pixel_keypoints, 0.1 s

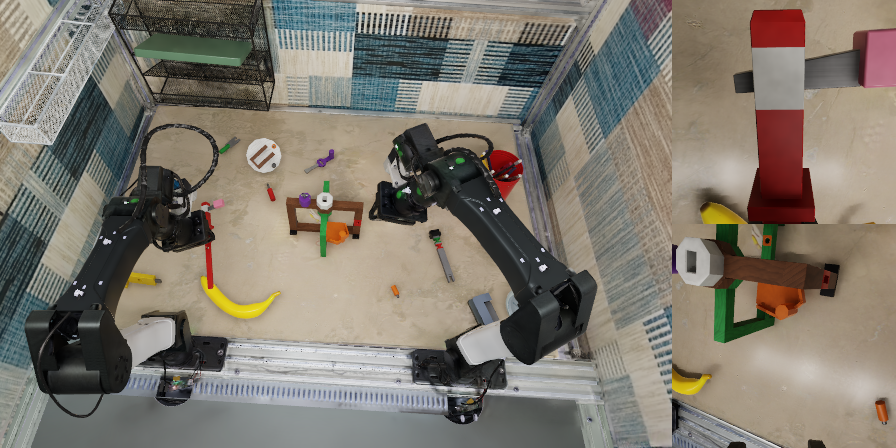R 90 -18 843, -42 27 86, 91 15 40, 27. L -288 30 920, 29 19 94, 94 -26 -24, 13. Camera 946, 2 -49 -87

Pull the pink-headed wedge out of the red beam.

R562451512517480501534484503 L342506497385512495378515494
